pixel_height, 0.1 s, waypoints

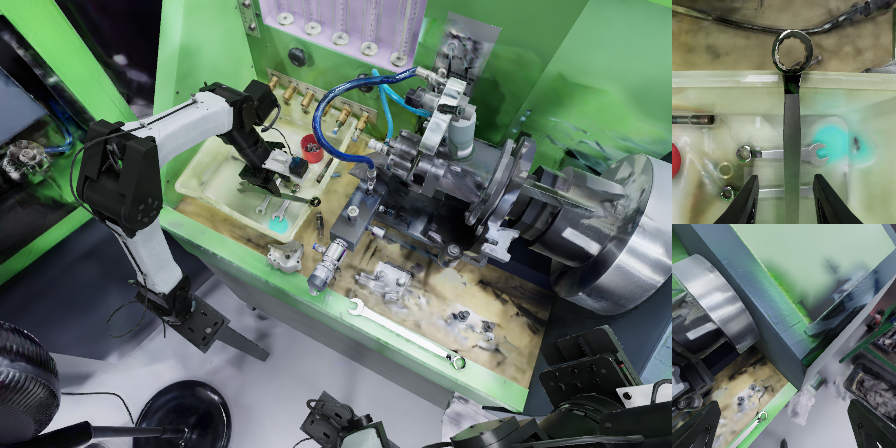R 286 403 0, 77 59 26, 32 0 -95, 95. L -125 761 439, 38 90 -20, -45 -1 -90, 41. Camera 853, 0 91 41, 100 0 0

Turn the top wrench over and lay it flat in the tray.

R635397450500500500500 L279192062501501500501
